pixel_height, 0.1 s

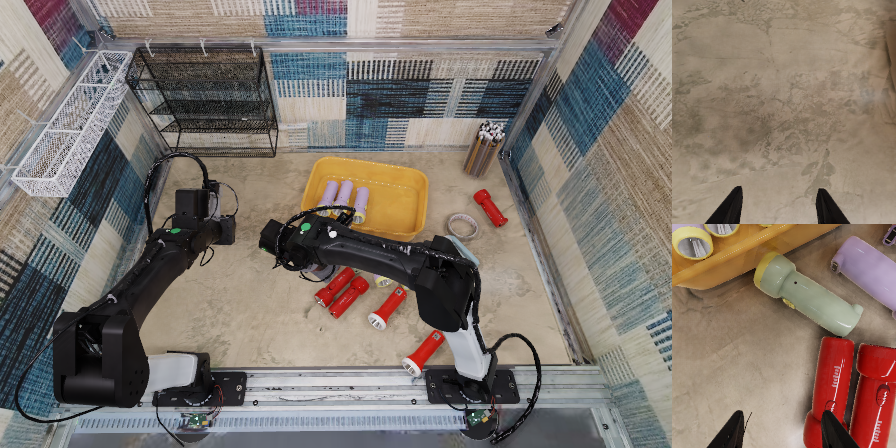R -33 774 425, 15 88 46, 81 16 -57, 48. L -288 756 513, 4 73 68, 100 0 -6, 47. Camera 892, -1 83 56, 100 1 0

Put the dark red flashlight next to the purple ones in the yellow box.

R331277084479515491499 L224225141502502499499
